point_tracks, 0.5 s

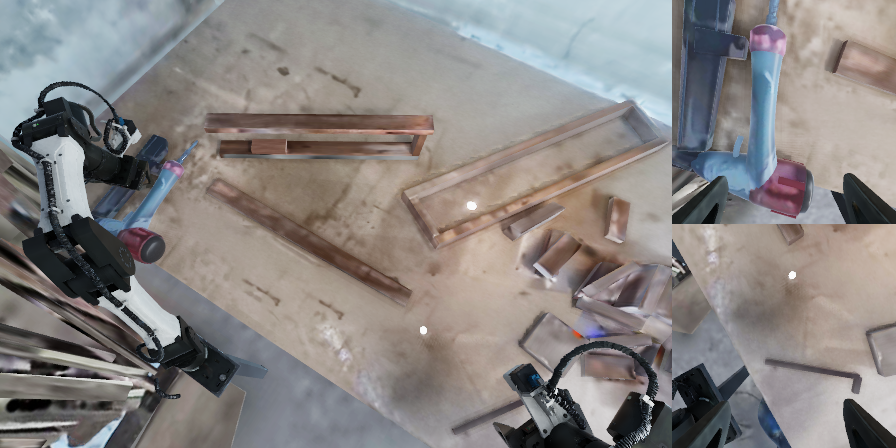R 300 313 619, -22 6 97, 87 -45 22, 78. L -475 -104 883, 9 19 98, 98 17 -12, 80. Camera 955, 0 -40 -92
0: (580.9, 453.5, 0.502)
1: (495.6, 431.6, 0.608)
2: (540.9, 398.2, 0.630)
10: (97.2, 161.9, 0.765)
11: (153.0, 183.1, 0.877)
12: (114.1, 176.4, 0.889)

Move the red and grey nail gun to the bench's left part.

0: (580.9, 453.5, 0.502)
1: (495.2, 431.9, 0.608)
2: (541.3, 398.0, 0.630)
10: (97.4, 166.0, 0.766)
11: (151.0, 191.0, 0.877)
12: (111.7, 183.3, 0.887)
